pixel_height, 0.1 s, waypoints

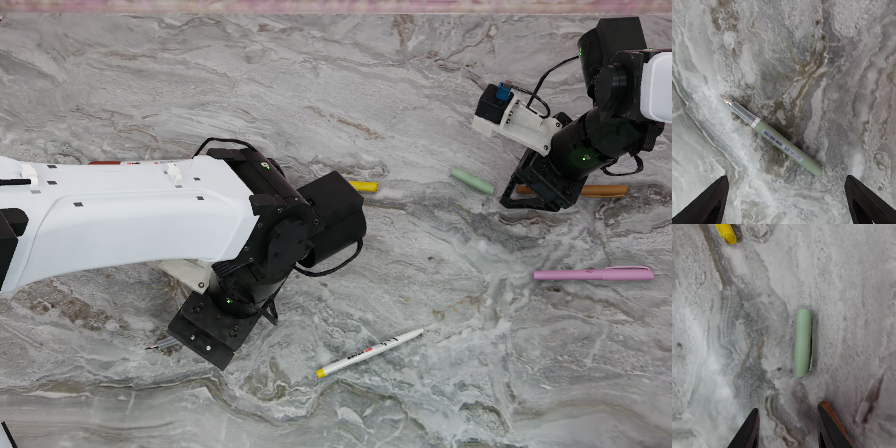R 210 681 491, -44 89 16, 49 8 87, 39. L -125 669 322, -32 93 17, 47 1 88, 83. Camera 724, -1 84 54, 100 1 0

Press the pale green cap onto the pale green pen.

R503173055510507500501 L223312055500500500501
